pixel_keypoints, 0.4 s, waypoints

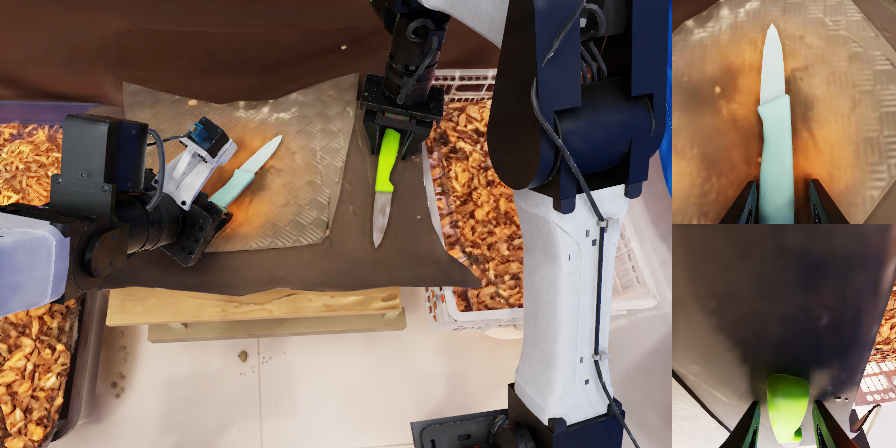R 75 -106 648, -11 63 77, 98 21 -3, 40. L -156 -19 584, 33 -13 94, 80 57 -20, 40. Camera 563, 7 -40 -91

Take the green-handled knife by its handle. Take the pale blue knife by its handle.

R573272497547384496560388498 L309495500383485507372471493
